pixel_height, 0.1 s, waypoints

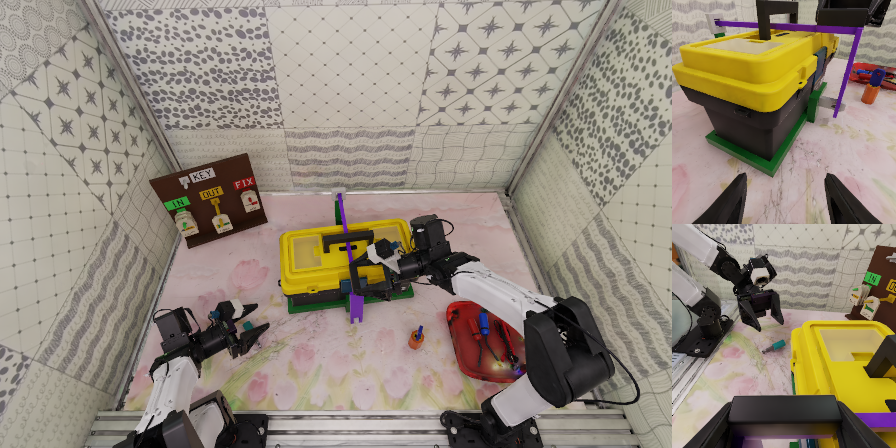R 37 680 383, -97 23 -10, -11 -2 99, 71. L -203 765 324, 80 20 57, 58 1 -81, 57. Camera 895, -2 78 62, 100 2 0

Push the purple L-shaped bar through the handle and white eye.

R356267216500499501459 L259318131500500500501
